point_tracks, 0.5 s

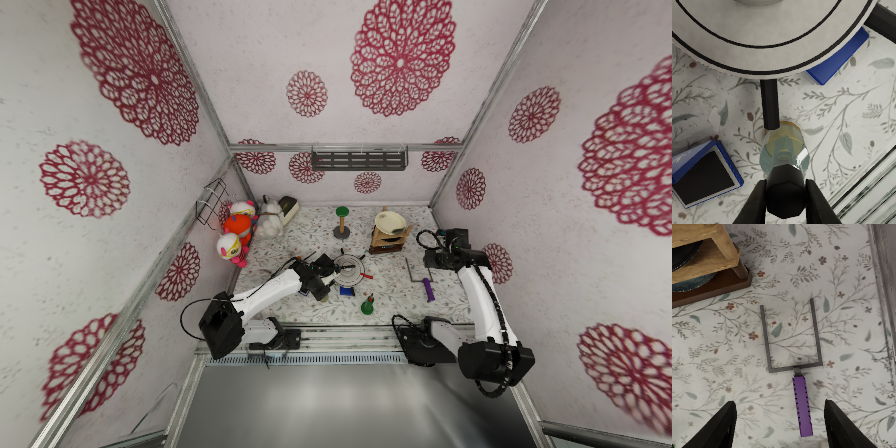R 400 151 777, 7 21 98, 99 10 -9, 59. L -60 284 805, 18 52 83, 62 59 -51, 27. Camera 897, -1 -64 -77
0: (447.6, 259.8, 0.660)
1: (422.9, 259.3, 0.780)
2: (442.6, 261.6, 0.773)
10: (314.1, 283.0, 0.705)
11: (325.2, 294.6, 0.793)
12: (318.8, 286.1, 0.817)

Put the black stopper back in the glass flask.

0: (447.6, 259.8, 0.660)
1: (422.7, 259.3, 0.780)
2: (442.7, 261.6, 0.773)
10: (314.2, 282.7, 0.707)
11: (326.7, 296.9, 0.788)
12: (317.3, 284.2, 0.824)
